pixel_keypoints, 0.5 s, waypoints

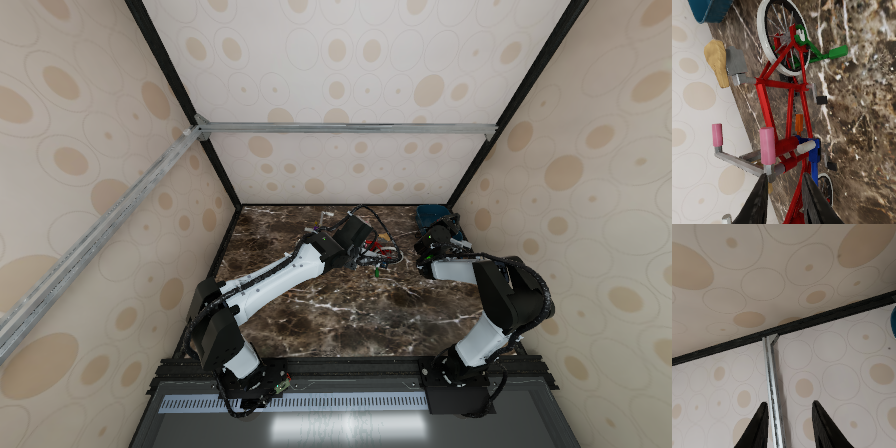R 422 -22 734, 75 -57 34, -15 36 92, 32. L 70 82 681, 33 6 94, -30 95 5, 25. Camera 793, 1 -65 -76

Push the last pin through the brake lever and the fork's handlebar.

R604525533629493526618503535 L513538505522540504525525503
